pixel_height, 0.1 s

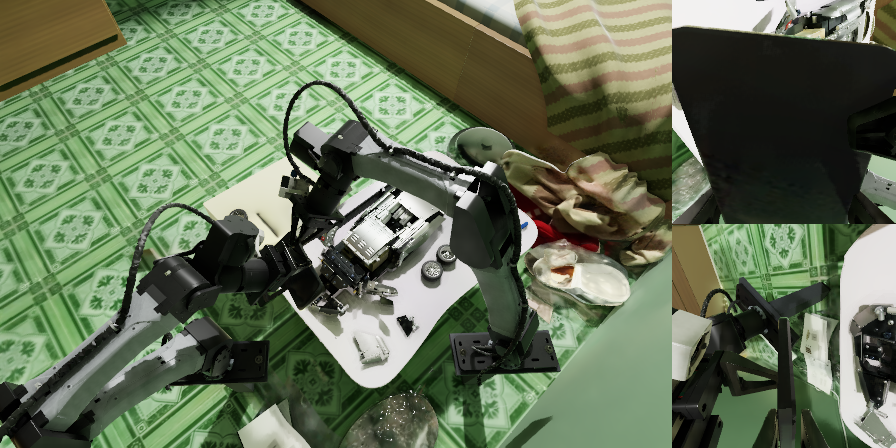R -93 676 367, -52 71 -47, 65 69 32, 16. L -99 696 305, 63 71 32, 63 -70 33, 77. Camera 1121, -2 86 51, 100 3 0

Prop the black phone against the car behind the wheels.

R298241444500500500484 L295274425500500500459
